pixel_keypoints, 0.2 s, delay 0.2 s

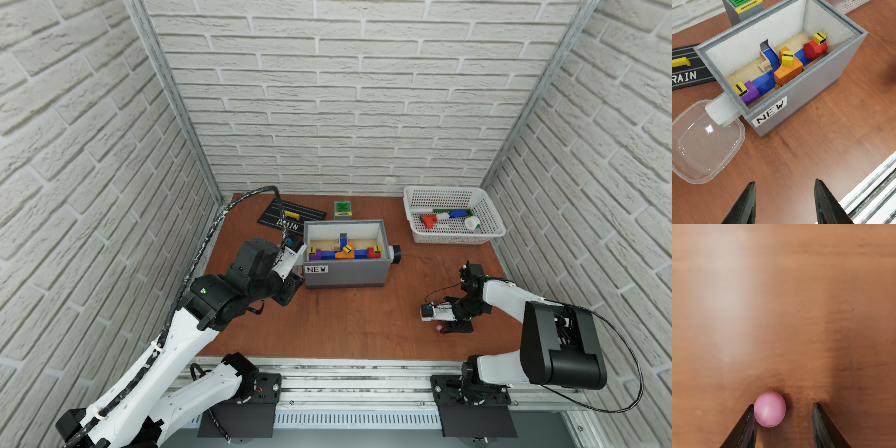R 337 318 852, -28 64 72, 1 -74 67, 39. L -104 131 673, 40 3 91, 81 45 -37, 41. Camera 865, 2 -65 -76

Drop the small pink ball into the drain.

R628624503608663501602631507 L428591500469589498449568502
